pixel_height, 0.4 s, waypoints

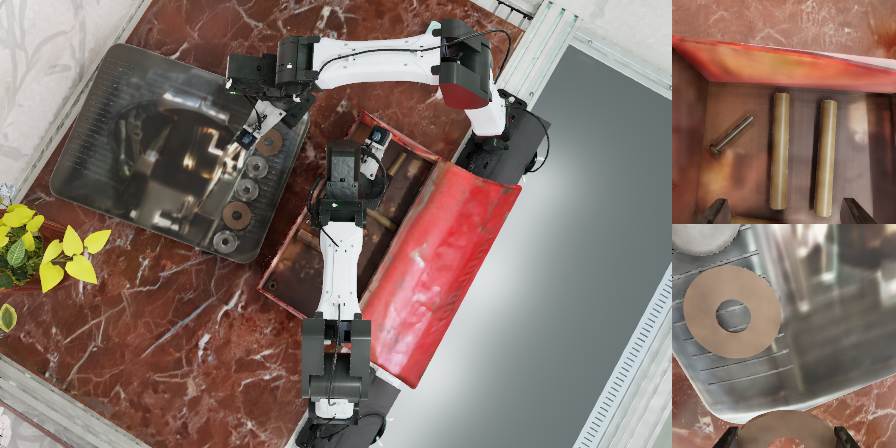R -113 1160 351, -21 97 7, -78 -21 59, 51. L 60 1217 243, 32 82 48, 88 -7 -47, 59. Camera 1292, 0 99 11, 100 0 0

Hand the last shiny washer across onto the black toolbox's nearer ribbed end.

R280109111501499494489 L369169051502503507499
